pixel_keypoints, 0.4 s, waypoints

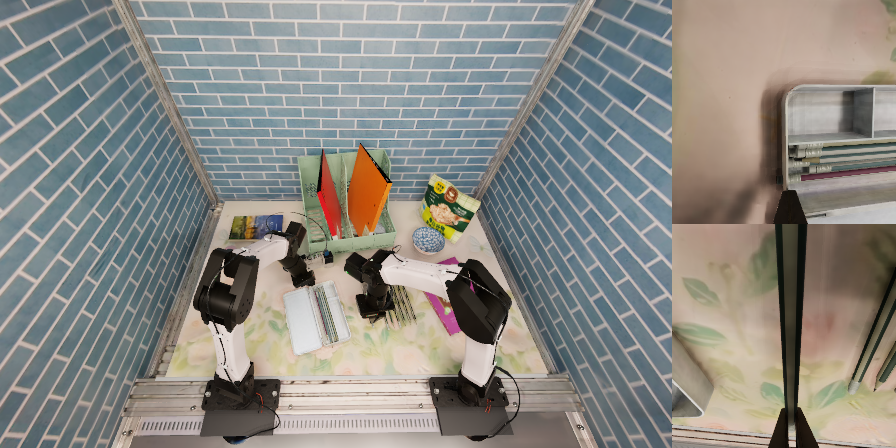R 111 292 846, -2 80 61, 98 -10 16, 5. L -82 199 931, 39 63 68, 31 61 -73, 0. Camera 885, 1 -64 -77

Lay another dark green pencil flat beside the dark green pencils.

R548606516542644517547643514 L459563507476594506474588506
